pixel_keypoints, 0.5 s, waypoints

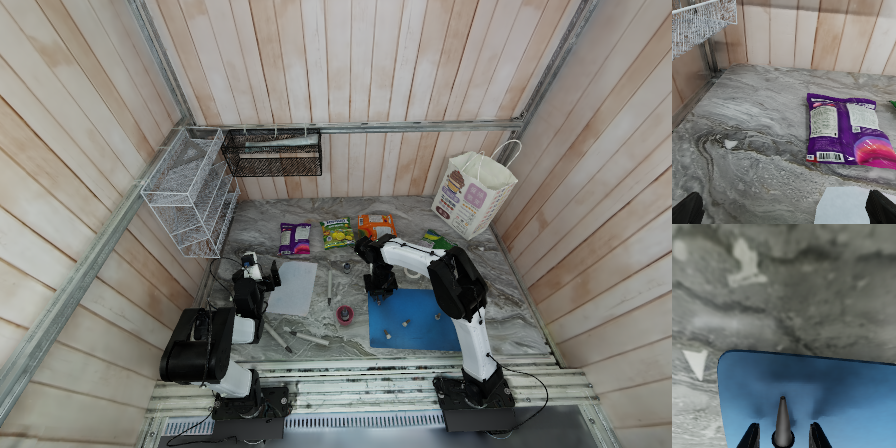R 147 252 939, 4 78 63, 100 -8 3, 29. L -255 140 916, -10 -59 80, 99 -13 2, 94. Camera 905, -2 -64 -76

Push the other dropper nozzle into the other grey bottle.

R545578507533612506550610507 L419605500
